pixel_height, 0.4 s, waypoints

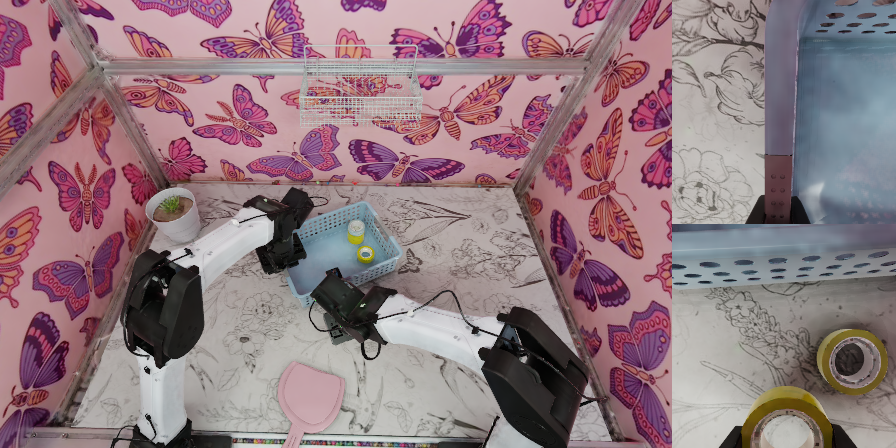R 14 759 312, -13 92 37, 93 -2 37, 45. L -138 735 447, -9 98 18, 90 0 43, 12. Camera 815, -1 79 62, 100 1 0

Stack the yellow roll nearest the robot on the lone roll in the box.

R357286128500499502485 L283266080500500500488
